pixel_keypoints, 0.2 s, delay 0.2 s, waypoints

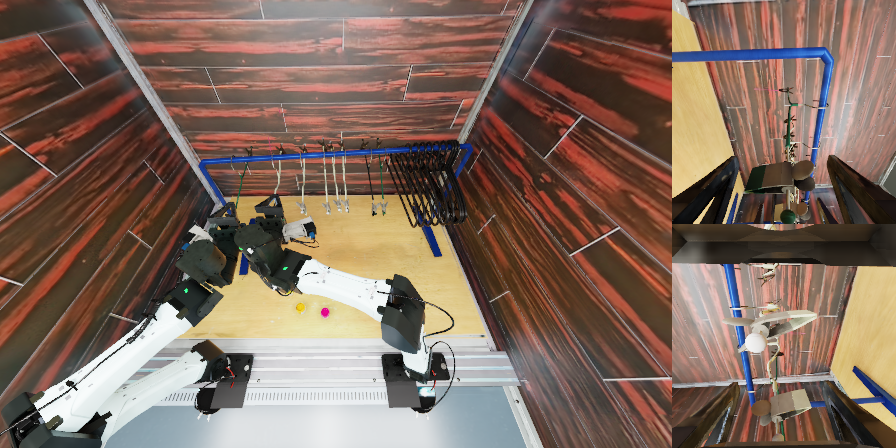R -165 -42 591, 0 -76 65, 0 65 76, 89. L -283 -21 586, -8 -80 60, 2 -60 -80, 90. Camera 796, 0 -62 -79

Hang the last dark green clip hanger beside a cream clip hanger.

R434531497438457492447500503 L391544499395471505408505494
